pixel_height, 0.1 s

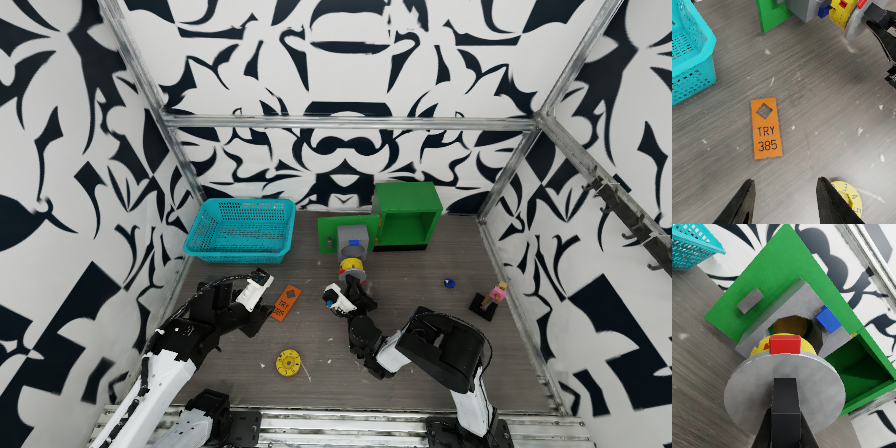R 62 745 407, -5 2 100, 68 -73 5, 14. L -176 687 310, 41 71 57, 81 0 -58, 45. Camera 873, 1 76 65, 100 -1 0

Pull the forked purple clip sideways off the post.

R358289158495484510486 L265305186500500500499
